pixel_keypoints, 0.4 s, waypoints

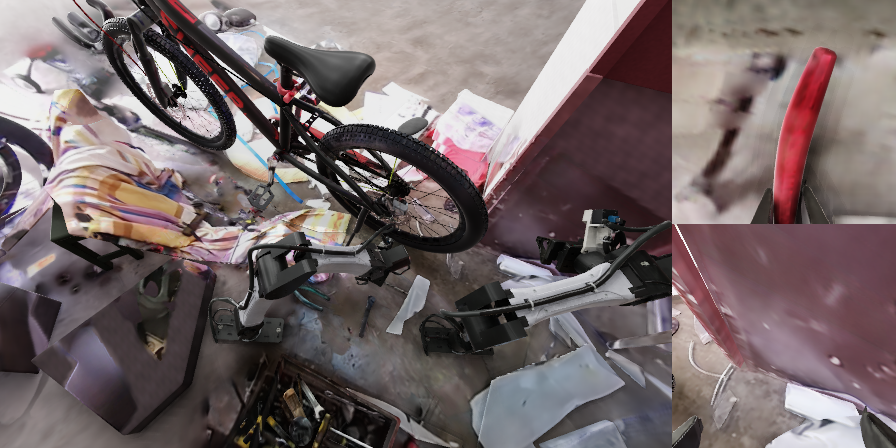R 536 42 680, 8 -43 90, 100 7 -6, 92. L 115 154 957, 9 17 98, 85 50 -16, 16. Camera 916, 0 -51 -86

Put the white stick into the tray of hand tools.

R761570500698524500750529500 L538563501543570500530558503
